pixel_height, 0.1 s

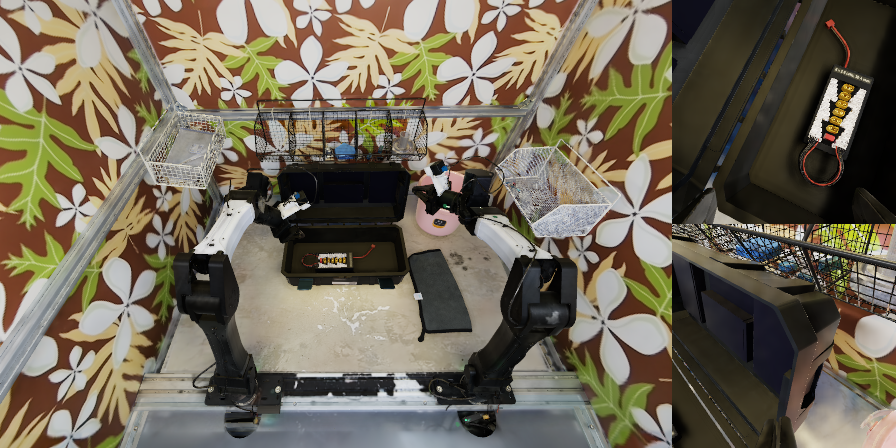R 242 614 618, -66 31 68, 72 1 69, 0. L -140 692 544, 56 78 28, 40 4 -91, 79. Camera 874, -1 78 62, 100 2 0

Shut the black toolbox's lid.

R416191260500500500500 L288218214512492482501
